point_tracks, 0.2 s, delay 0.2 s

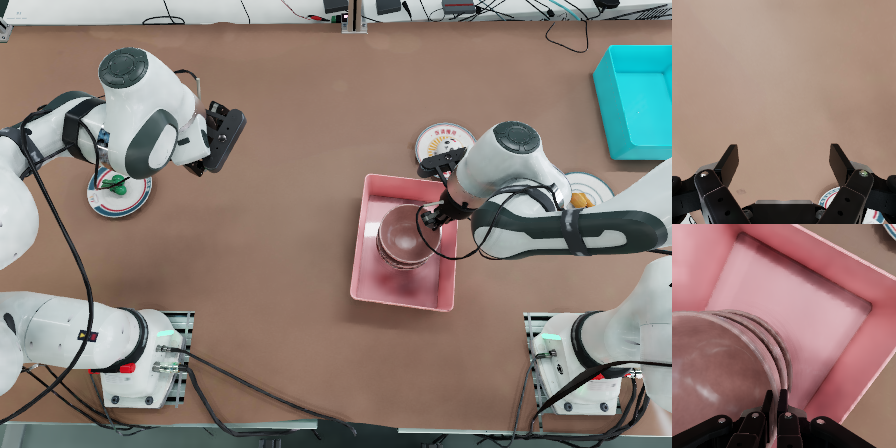R 234 2 946, -14 37 92, 92 -29 26, 7. L -256 -163 897, 10 15 98, -45 89 -9, 88. Camera 1046, -2 -32 -95
0: (456.9, 203.2, 0.836)
1: (430.8, 226.4, 0.943)
2: (440.8, 223.0, 0.950)
10: (197.2, 130.1, 0.779)
11: (209.4, 171.9, 0.892)
12: (232.4, 129.5, 0.901)

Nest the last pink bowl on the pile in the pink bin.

0: (454.9, 205.4, 0.850)
1: (430.0, 228.3, 0.957)
2: (437.1, 225.9, 0.962)
10: (197.0, 130.2, 0.779)
11: (209.3, 172.0, 0.892)
12: (232.4, 129.5, 0.901)
